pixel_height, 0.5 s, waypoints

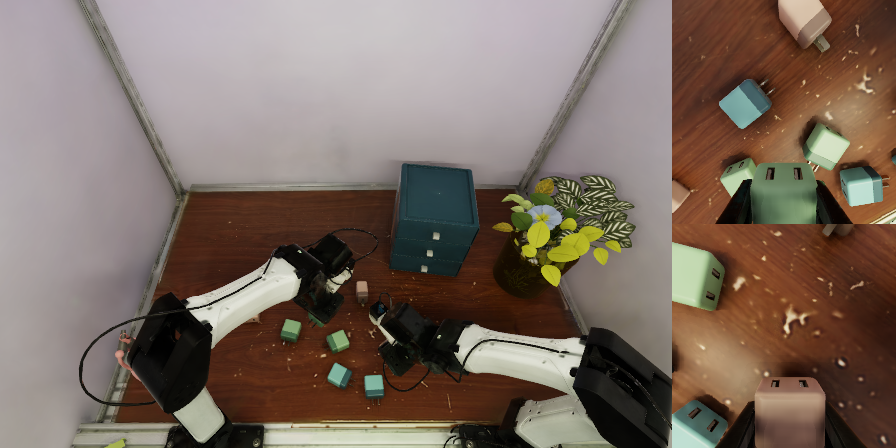R 128 851 312, -26 91 33, 79 0 62, 40. L -32 782 382, 13 98 16, 78 0 -62, 40. Camera 893, 0 78 63, 100 0 0

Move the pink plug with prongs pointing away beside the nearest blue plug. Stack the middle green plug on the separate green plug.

R392351034499500499486 L324308111500500500486
